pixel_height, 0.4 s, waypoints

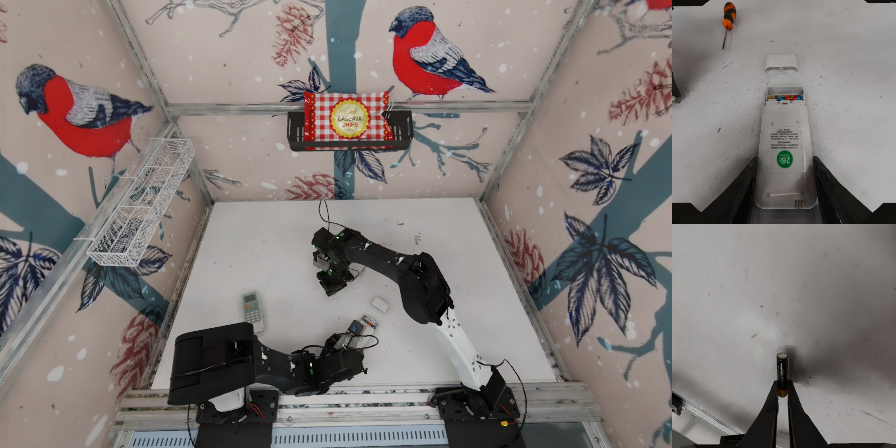R -22 857 428, -22 96 -16, 81 27 52, 9. L 46 859 264, 46 65 60, 79 1 -61, 54. Camera 875, 0 77 64, 100 0 0

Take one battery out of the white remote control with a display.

R331291018503500498491 L353345017501499500485
